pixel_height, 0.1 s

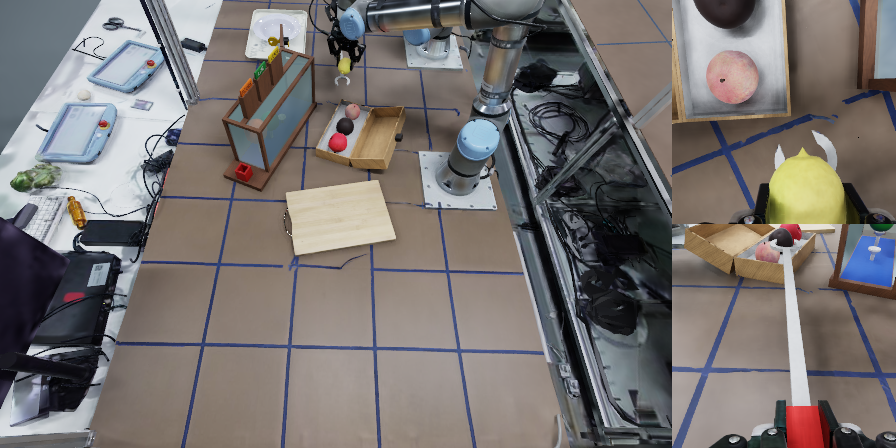R 49 920 1501, 0 52 -86, -100 -3 -1, 25. L 64 843 1147, 0 100 1, -93 -1 38, 49. Camera 1017, 3 87 49, 100 -4 0

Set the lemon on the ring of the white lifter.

R340028098500499500476 L345065174500500500460
